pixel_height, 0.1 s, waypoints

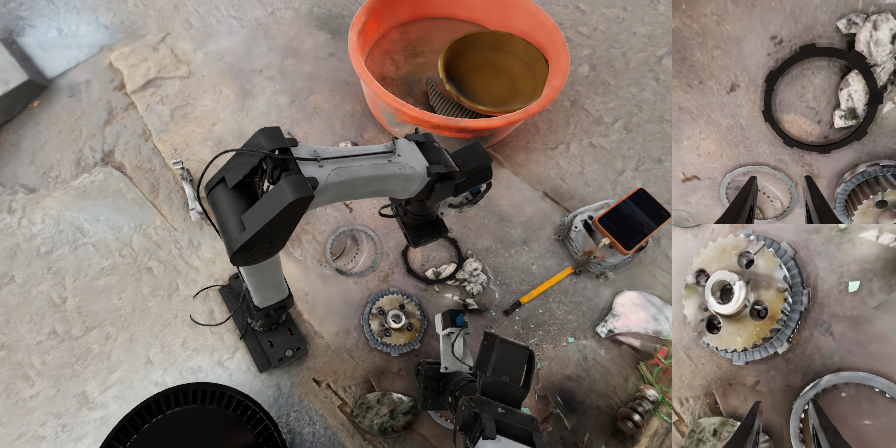R 156 745 86, -21 89 40, 97 23 1, 35. L 144 708 324, 9 99 7, 35 3 -94, 34. Camera 793, 0 90 43, 100 0 0

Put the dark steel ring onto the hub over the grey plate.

R434375043462542491499 L427224054485517497501
